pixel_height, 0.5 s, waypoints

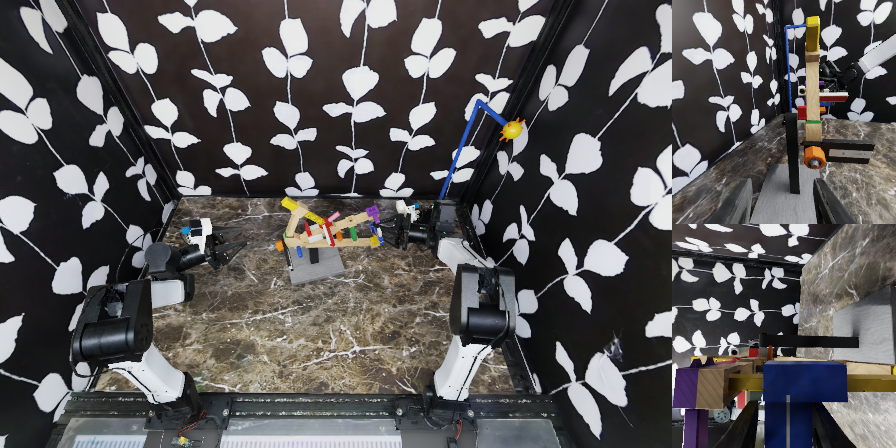R 130 686 549, -96 12 26, 14 99 5, 38. L -251 652 489, 91 -9 41, 42 7 -90, 44. Camera 892, 1 77 64, 100 -1 0

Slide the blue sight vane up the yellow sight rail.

R378227217502501495499 L240237240500500500501
